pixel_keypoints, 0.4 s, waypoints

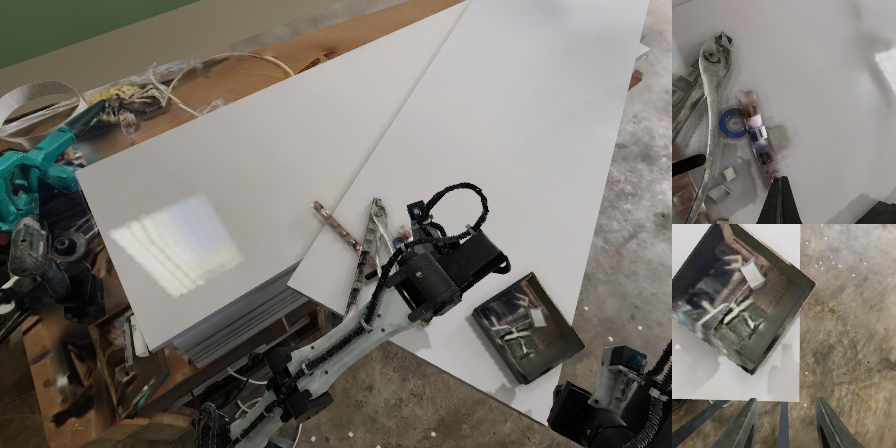R 370 273 586, 24 2 97, 88 41 -23, 42. L 181 50 725, 15 -25 96, 93 -30 -22, 0. Camera 970, 0 -50 -86

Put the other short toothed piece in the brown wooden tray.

R771823500714745501757777499 L603583509611542502580553513
